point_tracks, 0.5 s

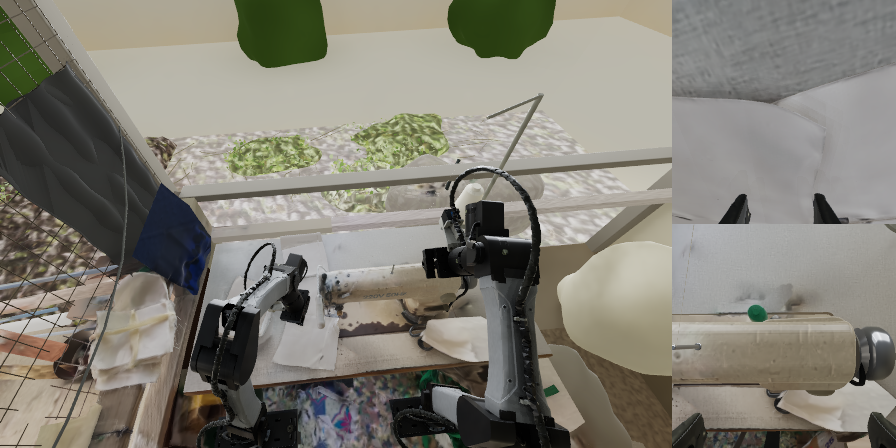R 261 93 660, -2 18 98, 100 -9 3, 93. L -108 298 880, 17 68 71, 20 -73 66, 39. Camera 902, -3 -63 -78
0: (469.1, 260.1, 0.542)
1: (421.3, 264.9, 0.659)
2: (467.6, 260.6, 0.662)
10: (291.6, 298.6, 0.795)
11: (304.8, 308.5, 0.899)
12: (299.7, 325.9, 0.860)

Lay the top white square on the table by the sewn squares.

0: (469.1, 260.1, 0.542)
1: (421.3, 264.9, 0.658)
2: (467.6, 260.6, 0.662)
10: (286.6, 297.5, 0.757)
11: (301.5, 305.9, 0.864)
12: (295.6, 325.6, 0.825)
